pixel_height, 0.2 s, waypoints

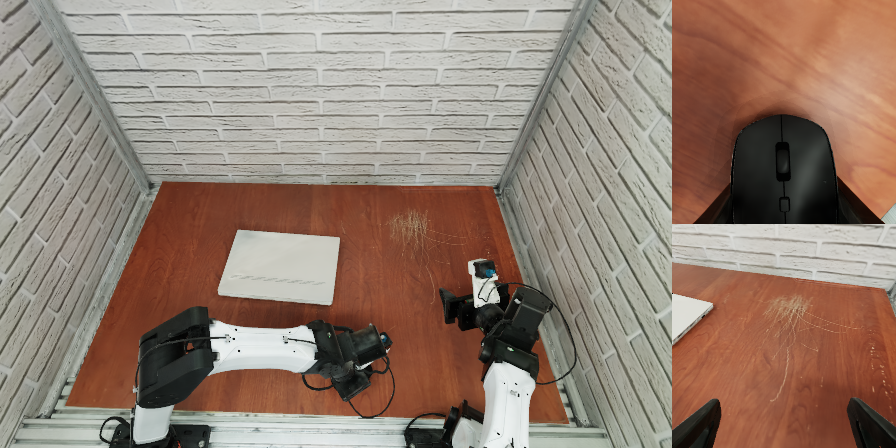R 269 748 414, -22 43 88, 97 1 24, 88. L 20 882 272, 22 97 14, 50 1 -86, 58. Camera 900, -1 78 63, 100 2 0

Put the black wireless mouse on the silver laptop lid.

R463289152500500500500 L354370046502500496489
